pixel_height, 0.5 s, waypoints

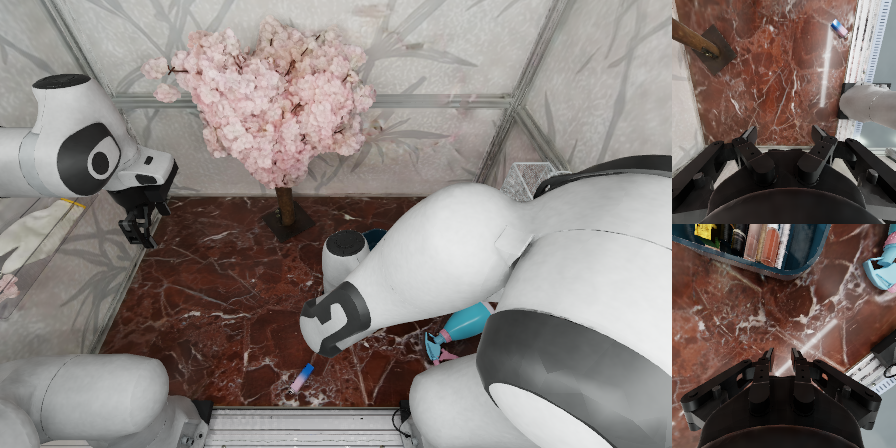R 14 786 344, 0 100 0, 69 0 -72, 28. L -389 544 449, -2 100 1, 2 1 -100, 85. Camera 872, -1 76 65, 100 1 0

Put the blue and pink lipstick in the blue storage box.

R300374056500480500505
